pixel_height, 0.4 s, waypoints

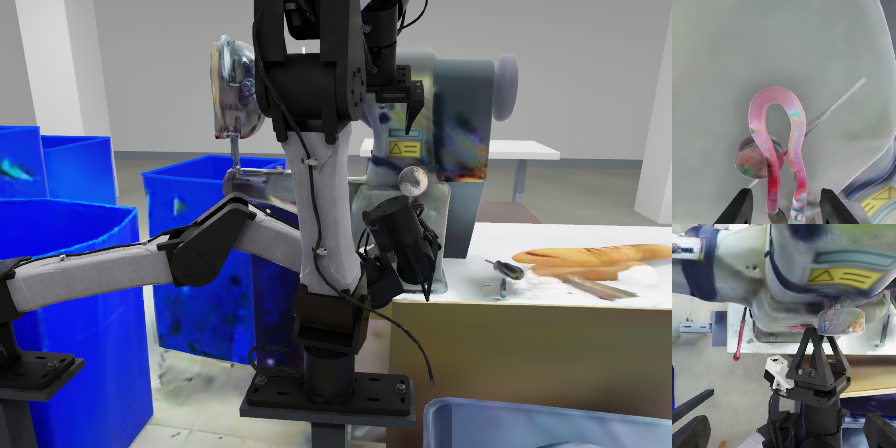R 66 74 786, 6 88 47, 99 -2 -10, 92. L 126 244 845, 5 -12 99, -65 -76 -6, 42. Camera 391, 0 29 96, 100 0 0

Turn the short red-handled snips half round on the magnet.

R377126317 L405217148500500500485
